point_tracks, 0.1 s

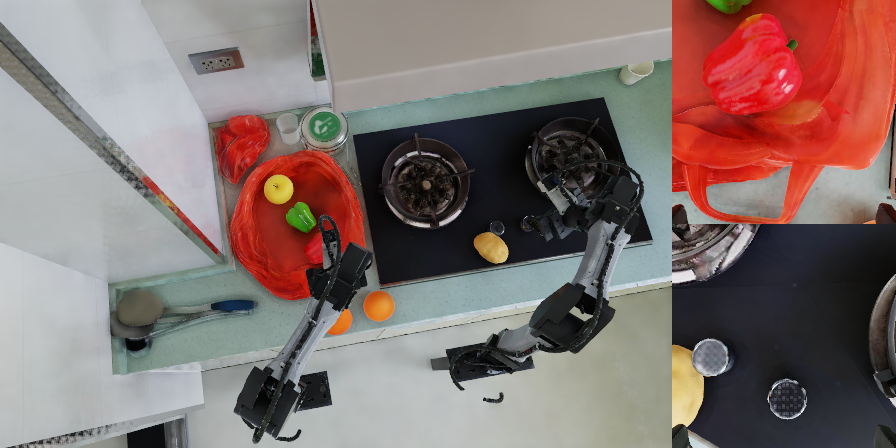R 512 -33 1254, -32 -17 93, 80 -58 16, 92. L -3 117 1256, -6 -11 99, 98 -19 4, 93. Camera 1350, -2 -28 -96
0: (582.9, 218.5, 1.142)
1: (528.5, 224.0, 1.245)
2: (562.0, 197.4, 1.263)
10: (338.1, 283.0, 1.137)
11: (357.5, 267.5, 1.259)
12: (312.3, 276.4, 1.254)

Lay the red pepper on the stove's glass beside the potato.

0: (583.5, 218.4, 1.140)
1: (528.5, 224.6, 1.242)
2: (561.8, 197.6, 1.262)
10: (340.0, 263.8, 1.146)
11: (349.5, 245.3, 1.272)
12: (310.2, 268.9, 1.256)
